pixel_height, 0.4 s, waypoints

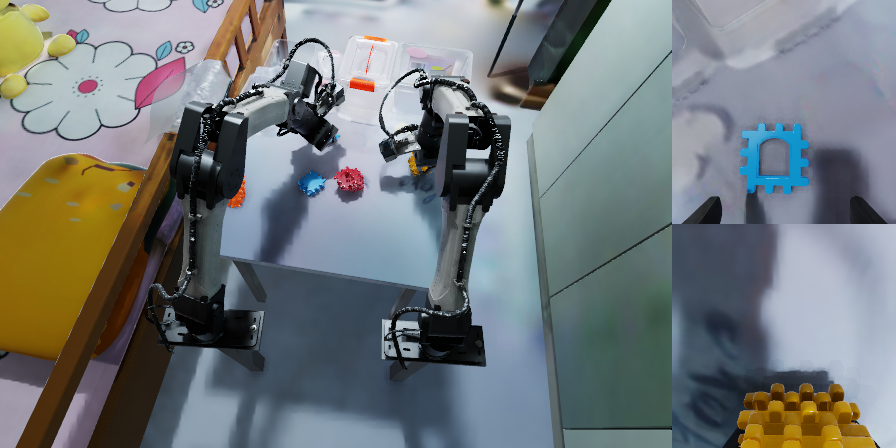R 219 804 591, 0 100 0, -13 0 99, 49. L -31 779 670, 38 85 38, 69 2 -72, 74. Camera 828, 0 89 46, 100 0 0

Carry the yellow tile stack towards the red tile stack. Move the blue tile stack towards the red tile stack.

R421164024500500500489 L323133034497501498501
